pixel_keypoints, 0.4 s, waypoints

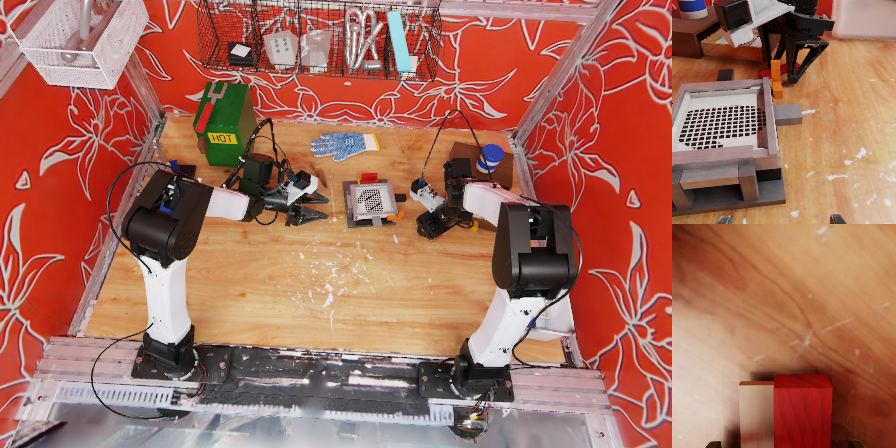R 250 7 976, -17 30 94, 83 -48 30, 55. L -31 -39 908, 96 16 23, -2 87 -50, 43. Camera 857, 2 -50 -86

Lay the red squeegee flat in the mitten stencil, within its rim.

R612482502584513504602497499 L440464499487495498488459502
